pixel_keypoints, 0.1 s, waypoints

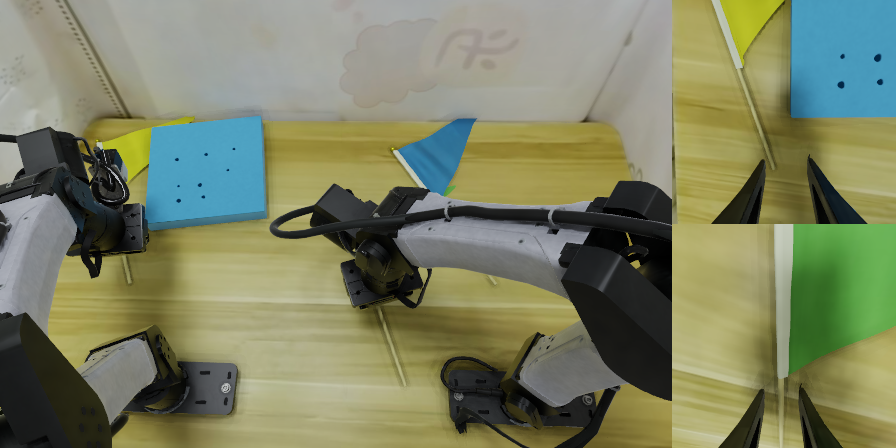R 61 107 723, -1 42 91, 96 -26 13, 30. L -313 23 718, -3 17 99, 99 -10 5, 39. Camera 715, -1 -44 -90

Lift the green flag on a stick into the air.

R546569516525617513558601512 L272452506329489502286481506
